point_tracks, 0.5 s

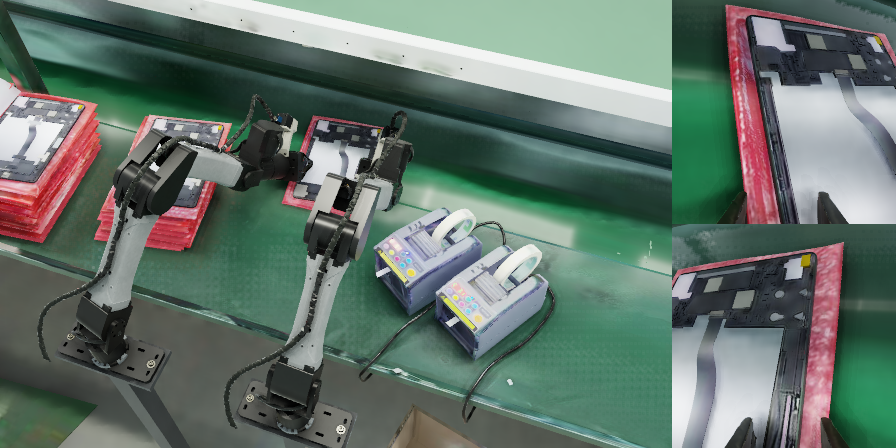R 81 -125 1553, -14 -29 95, 95 22 21, 38. L -80 -142 1567, 52 -14 84, 85 13 -50, 40. Camera 1203, -1 -59 -81
0: (381.8, 181.7, 1.439)
1: (359.2, 166.8, 1.546)
2: (382.9, 172.9, 1.559)
10: (270.3, 166.6, 1.466)
11: (312.2, 164.1, 1.552)
12: (290.7, 161.9, 1.582)

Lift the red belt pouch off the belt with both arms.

0: (372.1, 182.5, 1.443)
1: (345.3, 168.7, 1.547)
2: (369.0, 174.3, 1.564)
10: (277.4, 168.4, 1.457)
11: (322.3, 167.2, 1.535)
12: (302.0, 164.4, 1.569)
